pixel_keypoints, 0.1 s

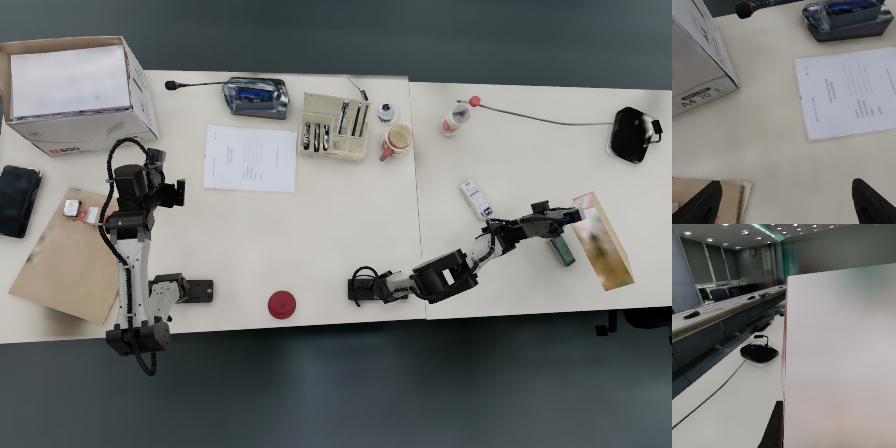R 653 -37 1141, 94 -31 14, 31 95 -1, 5. L -454 -118 1085, -1 -50 87, 98 18 11, 94. Camera 1331, 14 -15 -98

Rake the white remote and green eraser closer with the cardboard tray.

R696500502733477502735486502 L312464500354439500306427500
